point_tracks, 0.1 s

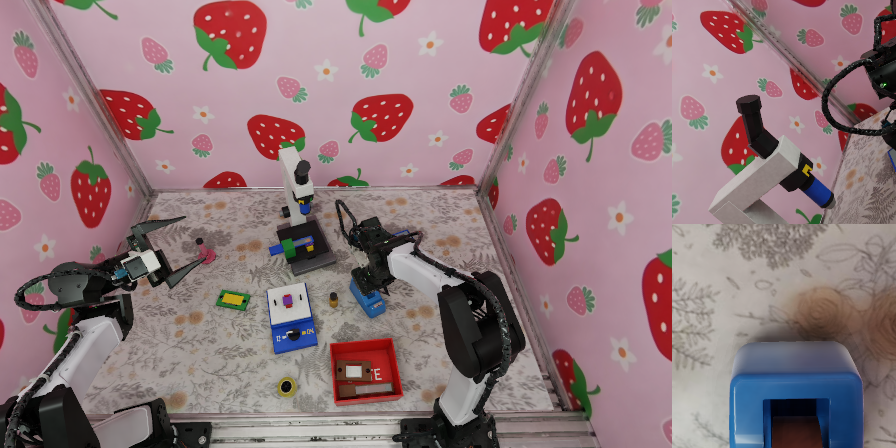R 82 154 935, -14 40 90, 88 -36 30, 38. L -280 32 682, 89 -41 18, 38 91 18, 84. Camera 884, -1 -64 -77
0: (378.6, 270.0, 0.827)
1: (357.6, 287.7, 0.927)
2: (376.7, 278.6, 0.944)
10: (126.6, 268.0, 0.661)
11: (201.5, 264.8, 0.692)
12: (176.6, 215.8, 0.673)

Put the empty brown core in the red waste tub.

0: (378.7, 270.7, 0.828)
1: (357.8, 288.7, 0.927)
2: (376.9, 279.6, 0.944)
10: (126.6, 268.1, 0.661)
11: (201.6, 264.9, 0.692)
12: (176.6, 215.8, 0.673)
